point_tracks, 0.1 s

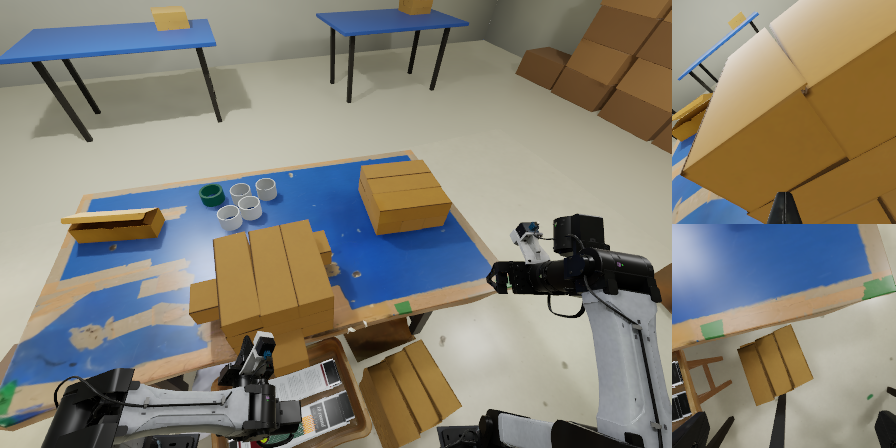R 403 128 652, -4 24 97, 100 2 4, 95. L -215 281 678, -26 -58 78, 80 32 50, 0. Camera 861, 2 -68 -73
0: (551.8, 276.5, 0.536)
1: (486.7, 279.5, 0.650)
2: (535.2, 280.0, 0.654)
10: (247.0, 393.5, 0.585)
11: (250.4, 341.8, 0.683)
12: (242.3, 340.9, 0.673)

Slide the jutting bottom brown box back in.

10: (253.7, 409.1, 0.581)
11: (259.3, 356.7, 0.685)
12: (251.1, 355.8, 0.677)
